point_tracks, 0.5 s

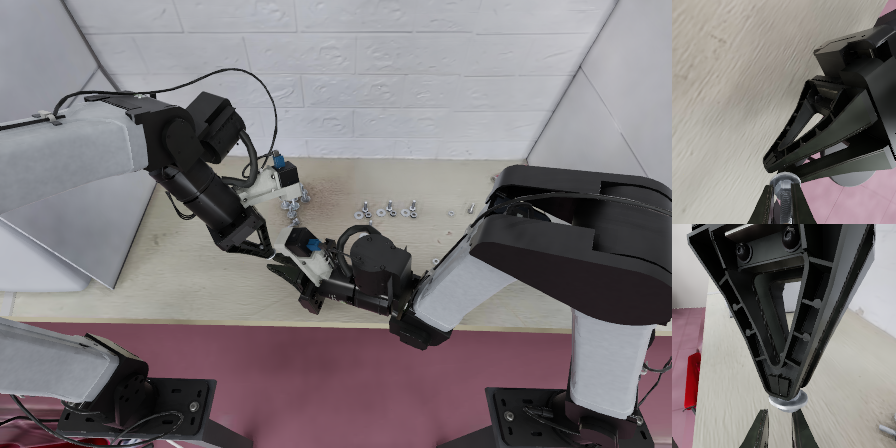R -95 63 560, -91 -21 35, 36 -81 46, 16. L -110 38 537, 46 61 65, 49 43 -76, 12. Camera 569, -1 -60 -80
0: (345.9, 283.3, 0.518)
1: (271.5, 273.1, 0.551)
2: (281.5, 253.6, 0.568)
10: (209.5, 197.6, 0.459)
11: (267.6, 254.1, 0.525)
12: (260.7, 243.9, 0.549)

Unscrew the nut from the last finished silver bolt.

0: (346.0, 283.2, 0.518)
1: (271.5, 273.1, 0.551)
2: (281.5, 253.6, 0.568)
10: (212.8, 200.5, 0.465)
11: (266.4, 256.1, 0.534)
12: (261.9, 249.8, 0.549)
